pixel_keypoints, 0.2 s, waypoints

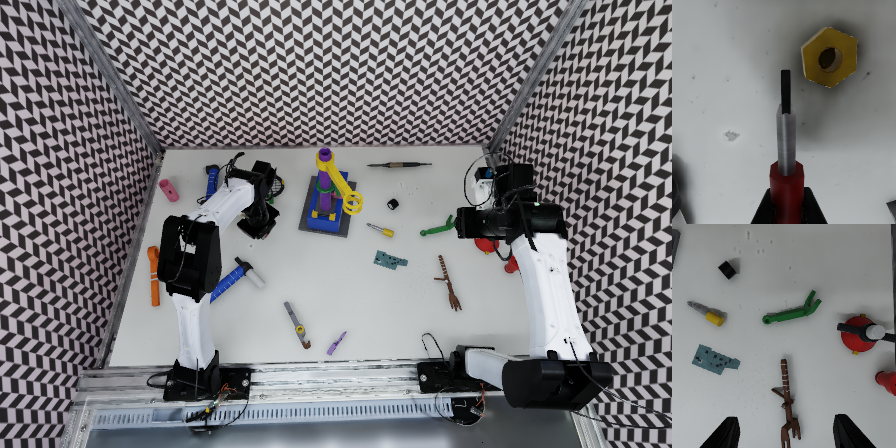R 310 -1 810, -4 3 100, 100 -3 4, 59. L -208 29 1013, -2 51 86, 62 -67 41, 15. Camera 943, 2 -49 -87

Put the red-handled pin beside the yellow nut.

R659496500 L428487499436514498432521504
